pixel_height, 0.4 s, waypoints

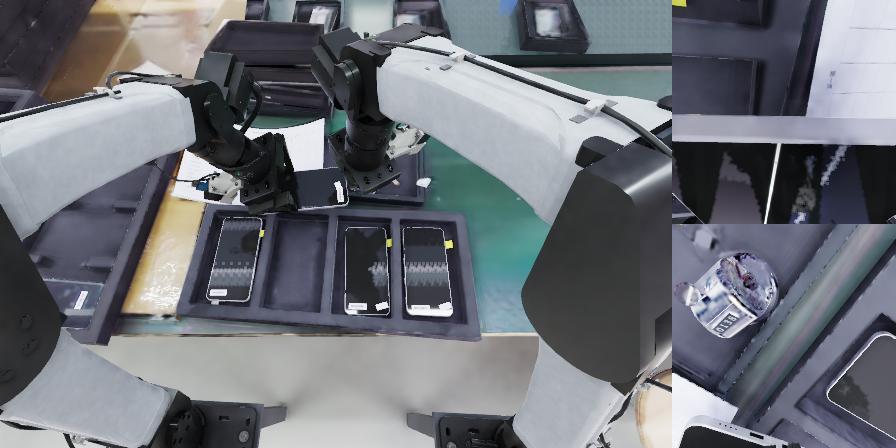R 27 434 319, -4 98 18, 49 18 -85, 7. L -93 452 320, 41 89 18, -13 -14 98, 76. Camera 551, -2 88 48, 100 3 0

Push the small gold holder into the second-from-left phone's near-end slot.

R359188096495499497493 L289188099500500500484
